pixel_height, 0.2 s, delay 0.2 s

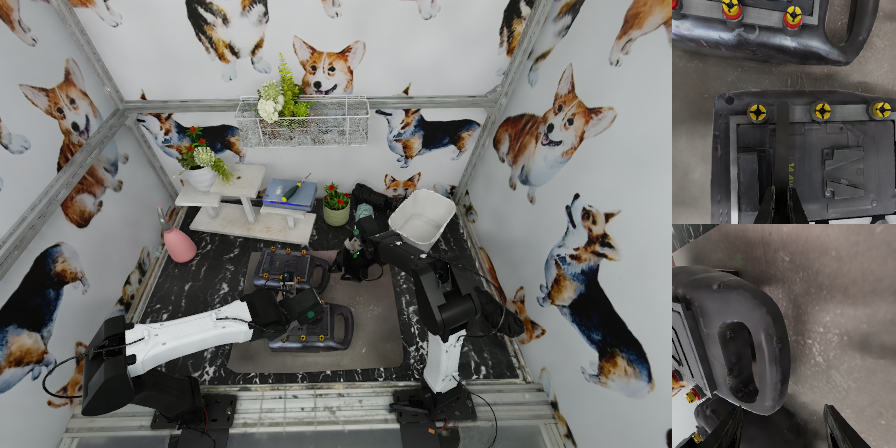R -4 807 480, -65 76 4, 75 65 -8, 52. L -129 754 315, -2 89 46, 100 3 -1, 8. Camera 880, -1 76 65, 100 1 0

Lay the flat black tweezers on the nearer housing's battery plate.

R337273072500500500501 L295313134507499496492
